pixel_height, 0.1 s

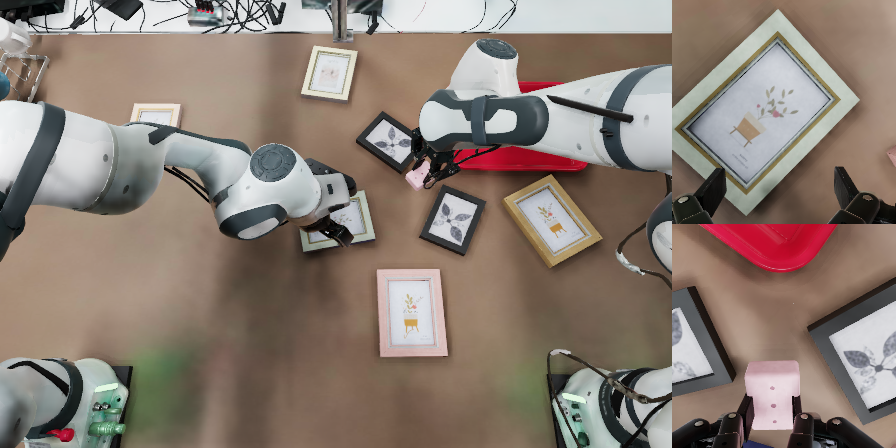R 179 898 479, -20 97 -14, 57 0 -82, 35. L -45 914 336, 20 98 3, 84 -15 -53, 89. Camera 973, -2 93 37, 100 3 0

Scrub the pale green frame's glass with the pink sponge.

R449161078499484499465 L335238060494467508500
